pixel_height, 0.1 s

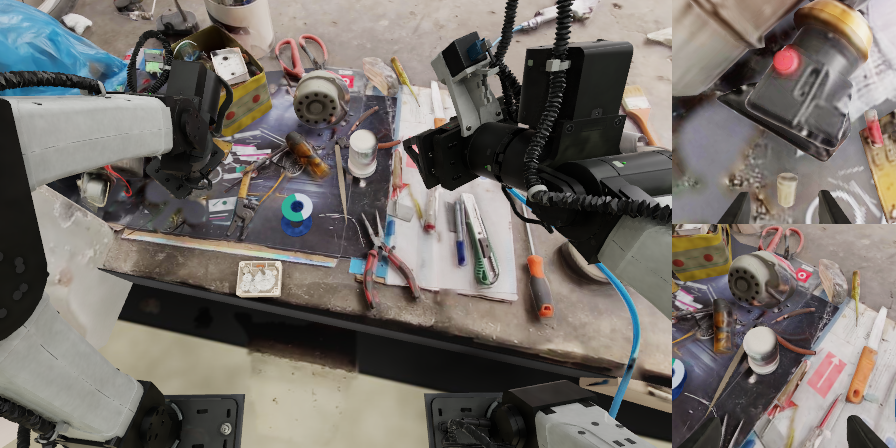R 126 376 295, -38 62 69, 88 0 48, 71. L -264 530 333, -41 86 29, 58 0 81, 39. Camera 558, 0 91 41, 100 0 0

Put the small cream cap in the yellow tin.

R434135182500500500499 L191177017500501500501
